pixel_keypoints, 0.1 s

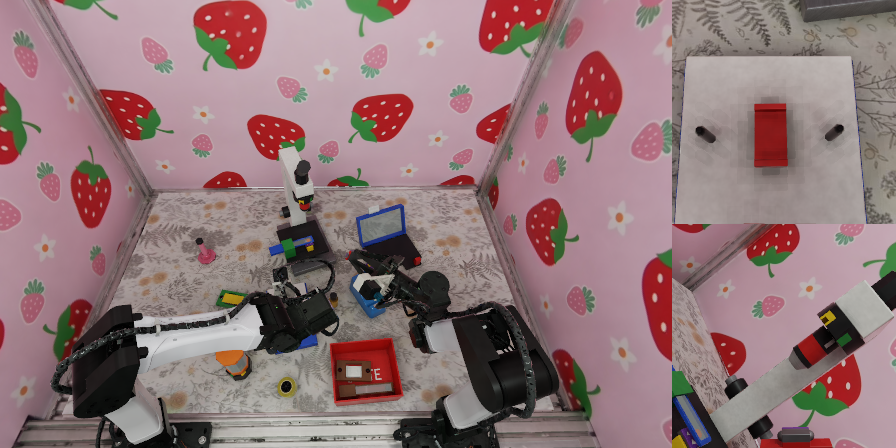R 49 77 814, -81 -52 28, 43 -84 -34, 23. L -107 209 843, -9 1 100, 98 -18 9, 23. Camera 884, -1 -64 -77

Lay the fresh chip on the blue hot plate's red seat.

R566595501519555496524544506 L453654504456625501448628503
